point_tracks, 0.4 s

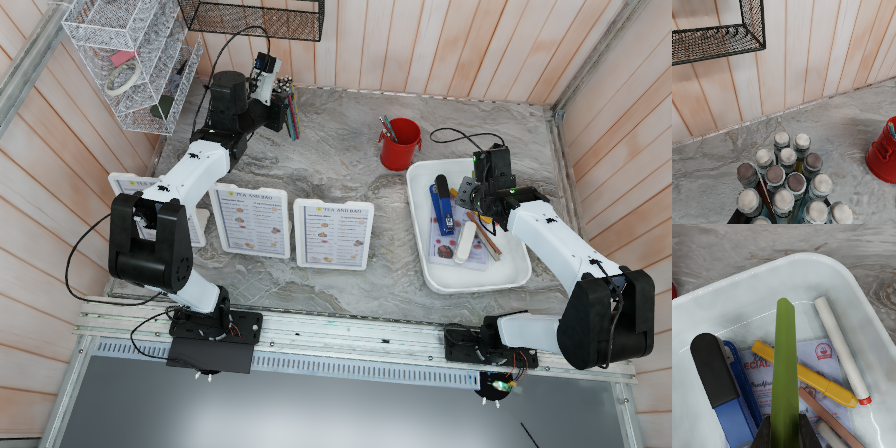R 326 -71 936, 14 -17 98, 95 30 -9, 16. L -116 -284 887, 47 -57 67, 87 45 -23, 31. Camera 921, 2 -46 -89
0: (486.9, 199.1, 0.819)
1: (467.9, 191.3, 0.938)
2: (483.0, 195.8, 0.935)
10: (250.2, 117.1, 0.807)
11: (293.2, 100.1, 0.881)
12: (274.0, 91.4, 0.893)

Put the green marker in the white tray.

0: (485.0, 211.2, 0.857)
1: (470.0, 201.6, 0.975)
2: (482.7, 204.1, 0.970)
10: (250.2, 117.0, 0.807)
11: (287.3, 97.5, 0.885)
12: (279.8, 94.1, 0.890)
